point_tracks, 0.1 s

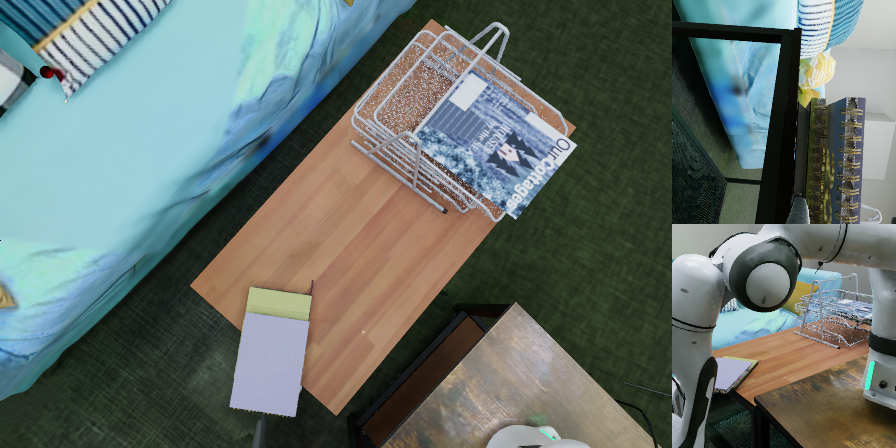R -164 440 1080, 12 -98 17, -2 -17 -98, 48. Camera 1168, -1 -16 -99
0: (253.8, 481.4, 1.060)
1: (264.3, 419.9, 1.114)
2: (259.1, 426.9, 1.047)

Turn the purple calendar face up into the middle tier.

0: (250.9, 480.2, 1.062)
1: (262.2, 419.0, 1.114)
2: (257.0, 426.4, 1.047)
